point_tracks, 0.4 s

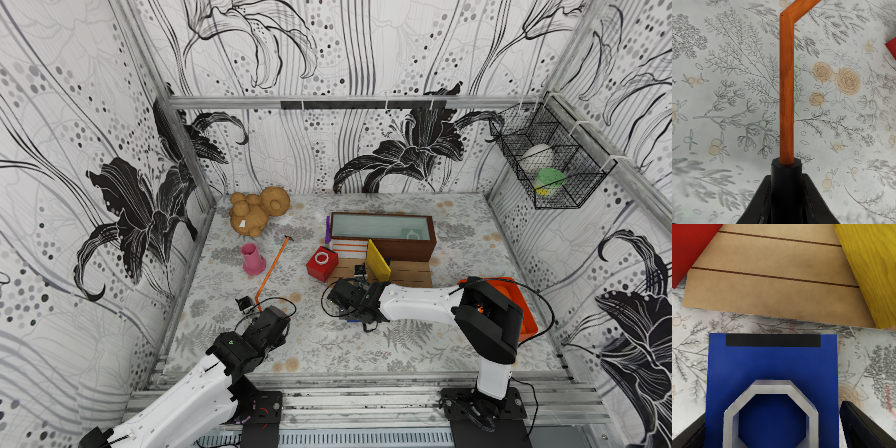R 72 242 918, -1 18 98, 100 -4 1, 82. L -185 298 836, -3 12 99, 89 -45 9, 17. Camera 908, 0 -64 -77
0: (363.7, 308.4, 0.800)
1: (343.1, 305.4, 0.917)
2: (376.8, 304.0, 0.919)
10: (259.0, 344.5, 0.717)
11: (274.6, 329.5, 0.838)
12: (262.4, 336.0, 0.835)

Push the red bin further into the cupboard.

0: (365.2, 298.9, 0.761)
1: (343.8, 297.8, 0.878)
2: (379.1, 295.0, 0.879)
10: (259.0, 344.6, 0.717)
11: (271.7, 331.1, 0.837)
12: (265.1, 334.6, 0.836)
